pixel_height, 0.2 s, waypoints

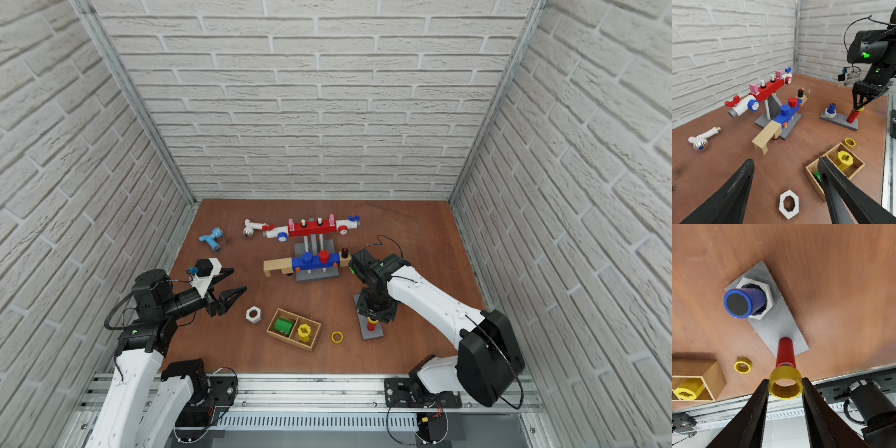R 107 782 312, -2 100 -2, 94 1 -33, 32. L -269 662 359, 73 28 63, 65 1 -76, 64. Camera 889, 0 77 64, 100 0 0

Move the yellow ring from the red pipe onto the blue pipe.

R374315108500501500468 L235281227500500500501
